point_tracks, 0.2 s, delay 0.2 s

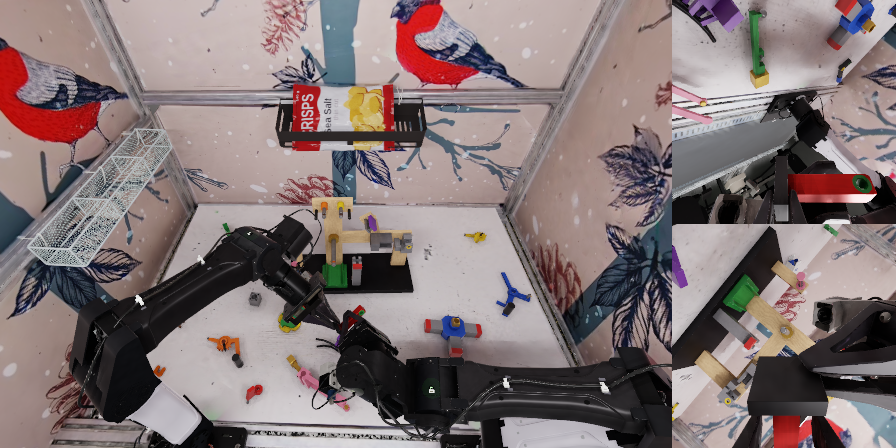R 35 191 635, -28 -38 88, -65 -60 -47, 30. L -5 197 642, 71 67 22, 70 -71 -7, 8. Camera 802, -2 -70 -72
0: (377.5, 366.9, 0.529)
1: (361.4, 325.7, 0.646)
2: (345.6, 314.2, 0.623)
10: (289.3, 284.3, 0.616)
11: (338.2, 317.0, 0.641)
12: (328.5, 326.6, 0.643)

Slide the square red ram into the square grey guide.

0: (390.3, 383.3, 0.498)
1: (373.1, 339.3, 0.617)
2: (357.0, 325.5, 0.595)
10: (291.1, 284.7, 0.619)
11: (337.3, 317.8, 0.651)
12: (330.3, 324.3, 0.653)
